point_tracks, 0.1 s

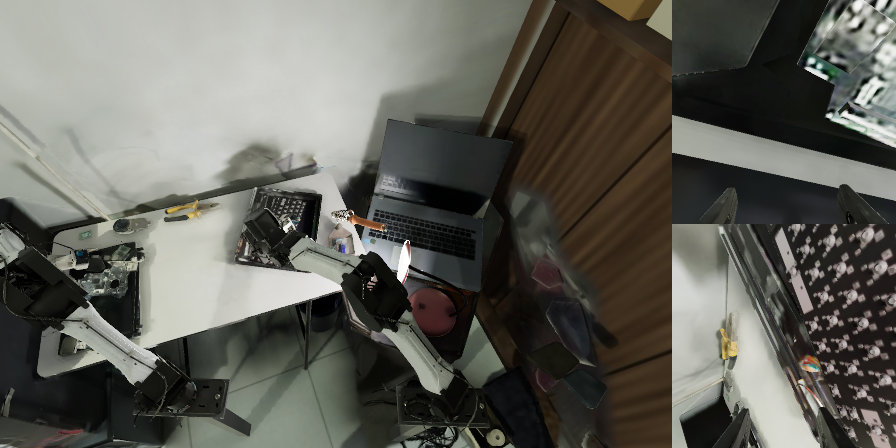R -234 40 1031, -52 -9 85, 45 82 36, 46. L -761 163 967, -18 53 83, 50 78 -38, 68. Camera 948, 1 -57 -82
0: (269.0, 243.8, 0.929)
1: (247.6, 228.5, 1.019)
2: (259.9, 247.2, 1.043)
10: (28.0, 265.3, 0.868)
11: (55.0, 298.8, 0.950)
12: (48.4, 271.1, 0.984)

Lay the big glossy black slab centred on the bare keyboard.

0: (269.0, 243.8, 0.889)
1: (243.7, 224.0, 0.969)
2: (257.5, 245.7, 1.002)
10: (31.8, 268.4, 0.881)
11: (57.0, 301.5, 0.962)
12: (51.0, 273.8, 0.997)
